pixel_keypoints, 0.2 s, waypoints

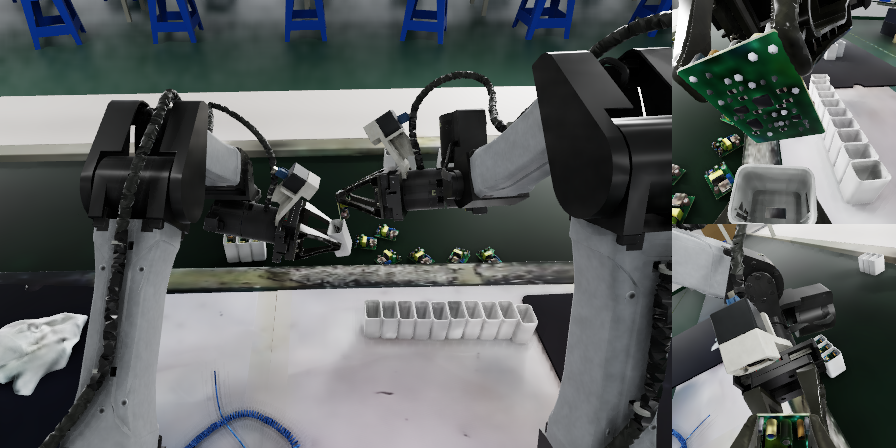R 16 -43 658, -95 5 30, 27 -26 92, 29. L -3 21 702, 98 19 4, -9 62 -78, 35. Camera 573, -1 -76 -65

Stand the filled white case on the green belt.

R588448507503460508511450499 L424498500497535504500505497
